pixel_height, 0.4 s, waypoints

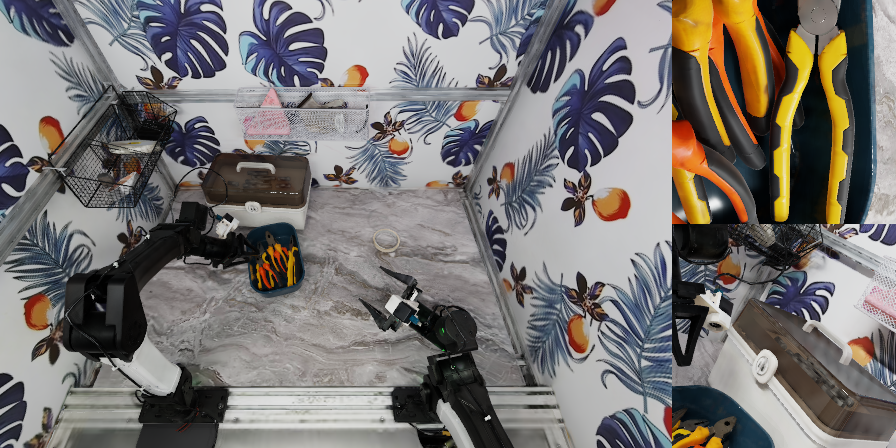R 85 624 314, -81 -15 57, 55 -50 66, 80. L -245 757 477, 69 69 23, 70 -71 5, 45. Camera 882, 0 79 62, 100 0 0

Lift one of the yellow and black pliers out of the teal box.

R374286259500500500499 L251256121500507484501
